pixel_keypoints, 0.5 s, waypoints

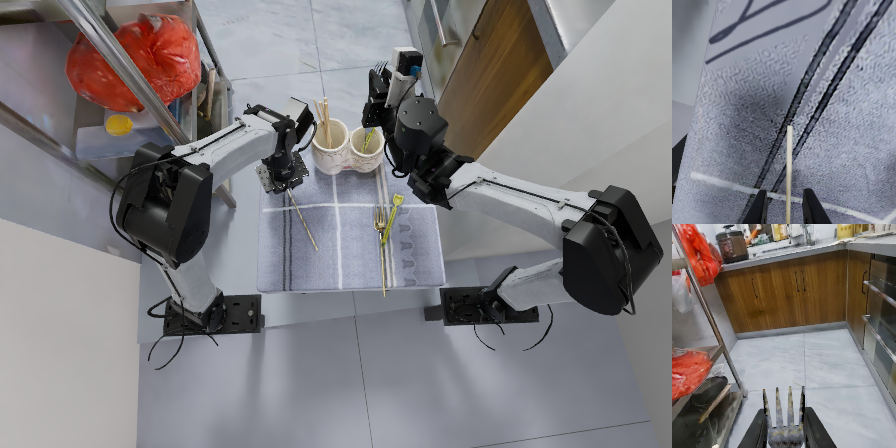R 80 -276 642, -25 -90 36, 96 -17 24, 24. L -118 -87 826, -2 33 94, 90 -41 16, 23. Camera 804, 1 -30 -96

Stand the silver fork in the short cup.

R558384580535311581544311571 L445409500460440501442452499
